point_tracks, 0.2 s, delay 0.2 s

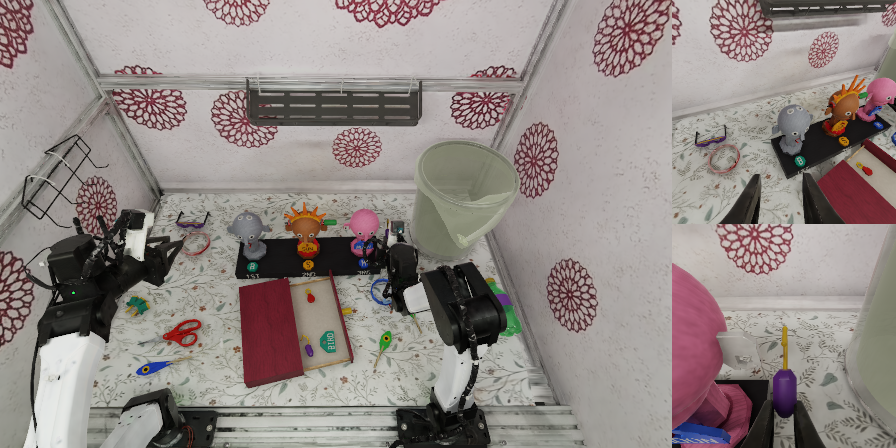R 154 48 992, -6 -55 83, 100 -2 6, 15. L -351 42 720, 36 -45 82, 92 29 -25, 29. Camera 887, 1 -64 -77
0: (397.3, 267.2, 0.892)
1: (382.8, 240.4, 0.991)
2: (394.5, 240.1, 0.993)
10: (121.4, 275.7, 0.622)
11: (180.4, 247.1, 0.714)
12: (162.0, 240.0, 0.726)

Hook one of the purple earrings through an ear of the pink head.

0: (392.1, 266.7, 0.890)
1: (379.6, 239.9, 0.988)
2: (386.3, 239.8, 0.990)
10: (121.4, 275.7, 0.622)
11: (180.6, 247.1, 0.714)
12: (161.8, 240.0, 0.727)
